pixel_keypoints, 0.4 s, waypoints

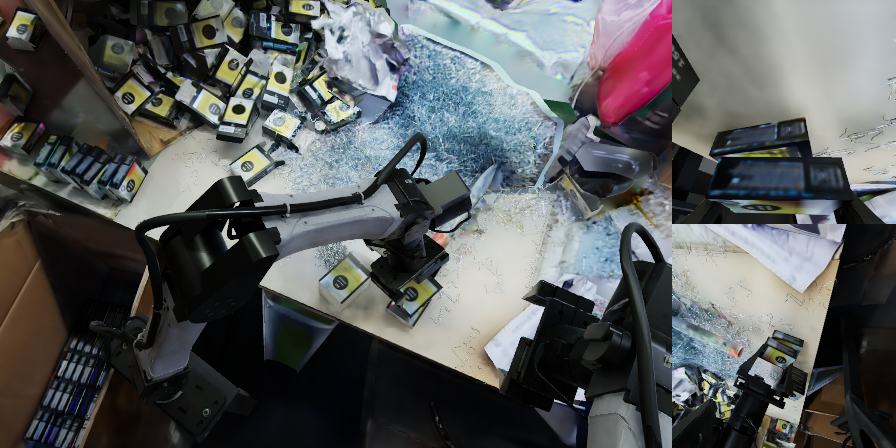R 232 143 594, -13 7 99, -38 92 -12, 91. L 130 107 780, 24 62 75, 77 -59 24, 67. Camera 800, 0 -41 -91

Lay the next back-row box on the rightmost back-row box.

R742697500697603501666732500 L566539508594582502558628501
